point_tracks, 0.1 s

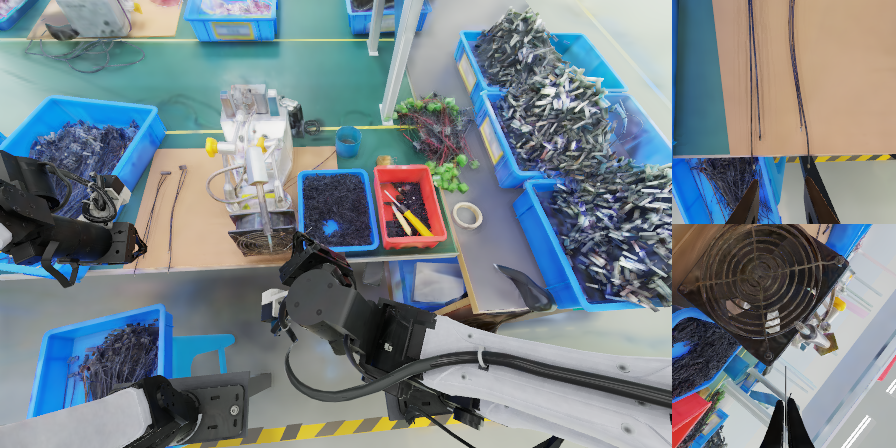R -60 24 451, -44 -59 68, -59 -38 -71, 1. L -382 47 506, -4 20 98, 100 -3 5, 30. Camera 565, 4 -45 -89
0: (330.6, 293.7, 0.370)
1: (304.4, 240.6, 0.459)
2: (295.6, 236.3, 0.444)
10: (73.9, 240.4, 0.389)
11: (145.8, 248.8, 0.508)
12: (118.1, 249.8, 0.505)

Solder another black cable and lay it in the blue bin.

0: (330.4, 293.8, 0.370)
1: (304.0, 240.5, 0.458)
2: (295.8, 236.4, 0.444)
10: (88.9, 214.7, 0.407)
11: (154.2, 227.0, 0.526)
12: (127.0, 228.7, 0.523)
